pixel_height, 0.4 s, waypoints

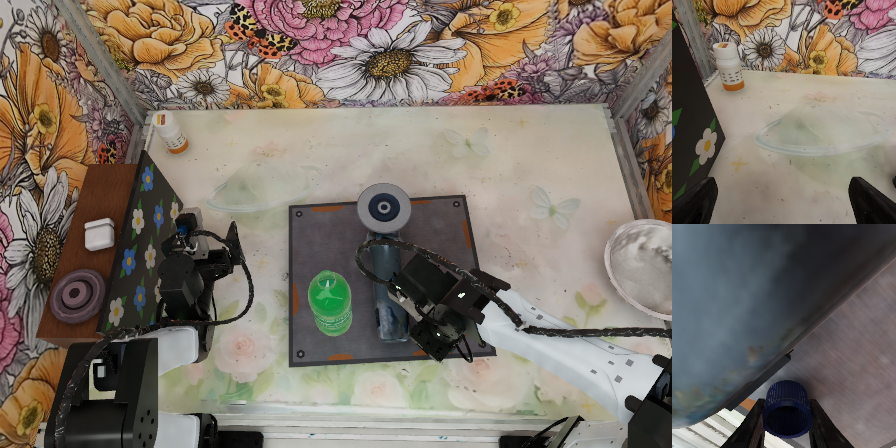R 133 837 193, -6 100 6, 70 0 72, 32. L -285 809 396, -3 28 96, 100 -4 5, 93. Camera 910, -4 89 45, 100 5 0

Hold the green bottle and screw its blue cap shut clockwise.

R435328110502498506468 L218228117492509488462
